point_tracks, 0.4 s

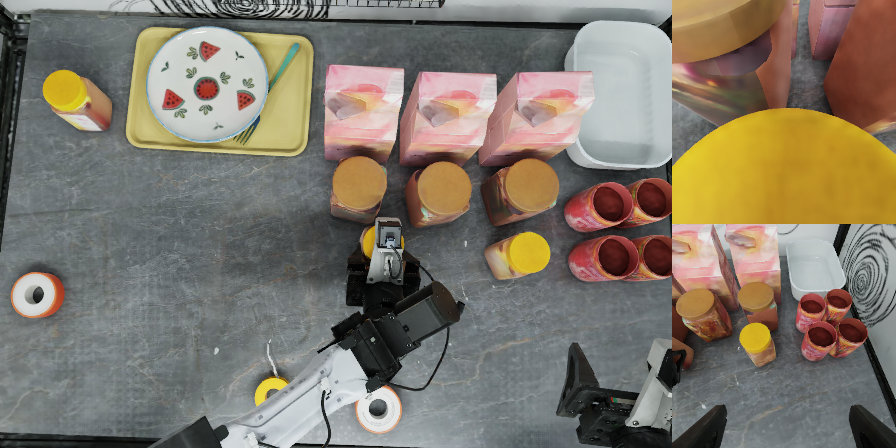R 321 155 607, 9 -68 73, 99 13 0, 89. L 68 41 822, 1 -63 78, 100 3 2, 55. Camera 865, 1 -15 -99
0: (652.9, 465.5, 0.519)
1: (569.0, 353.7, 0.607)
2: (663.3, 365.7, 0.607)
10: (384.3, 308.9, 0.729)
11: (403.6, 251.3, 0.823)
12: (355.4, 249.6, 0.822)

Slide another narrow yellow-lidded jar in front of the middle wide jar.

0: (652.8, 465.4, 0.519)
1: (568.4, 353.6, 0.607)
2: (663.7, 365.7, 0.607)
10: (414.1, 313.7, 0.729)
11: (431.8, 257.8, 0.823)
12: (386.1, 253.3, 0.822)
